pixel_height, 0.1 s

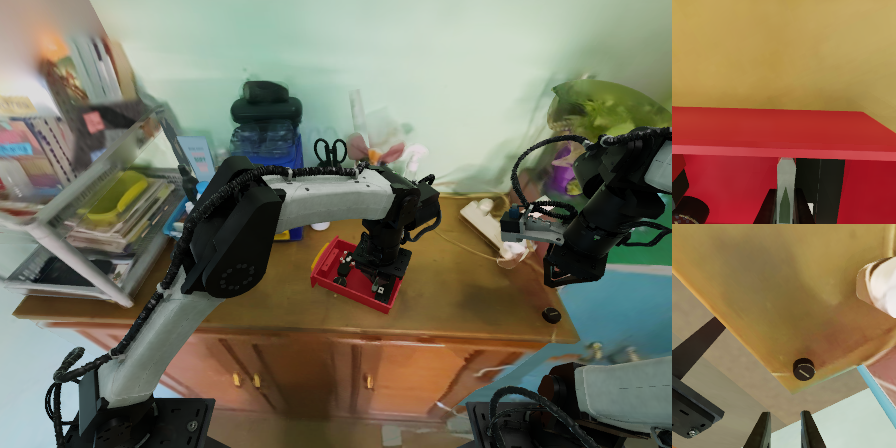R 369 432 281, 0 100 -1, 63 1 78, 19. L 82 530 341, 0 100 0, 90 0 -44, 10. Camera 555, -1 72 69, 100 1 0

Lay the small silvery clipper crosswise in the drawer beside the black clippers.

R552277123500500500499 L377280027499499501515
